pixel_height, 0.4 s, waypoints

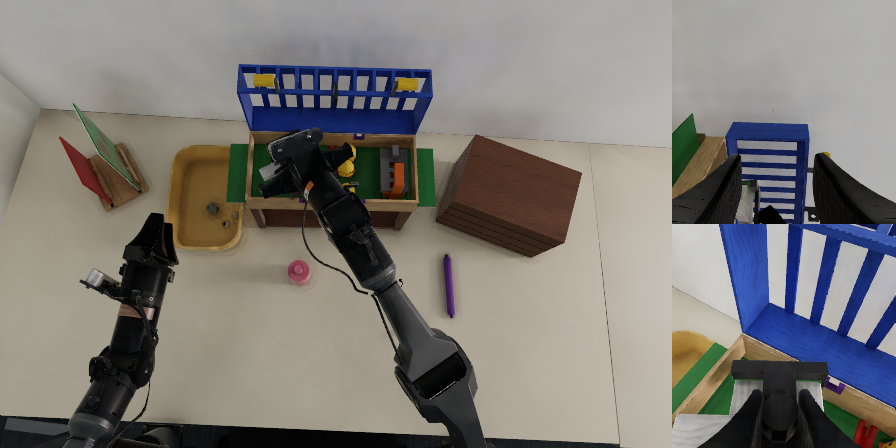R -53 721 340, -39 56 73, 88 0 47, 18. L -257 697 199, 11 5 99, 1 -100 5, 37. Camera 1002, 3 96 28, 100 -3 0

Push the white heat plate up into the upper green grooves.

R288147294505498503482 L162224305500500500501
